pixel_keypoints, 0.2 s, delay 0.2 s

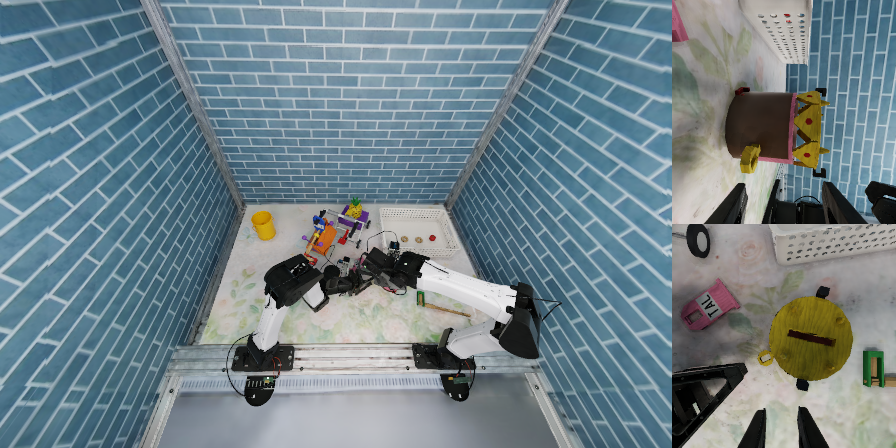R 186 190 779, 11 22 97, 98 16 -14, 24. L 136 221 861, 95 -9 29, 16 -67 -73, 53. Camera 864, 1 -65 -76

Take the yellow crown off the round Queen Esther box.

R559578501548579500563588490 L506591499537578504533589494
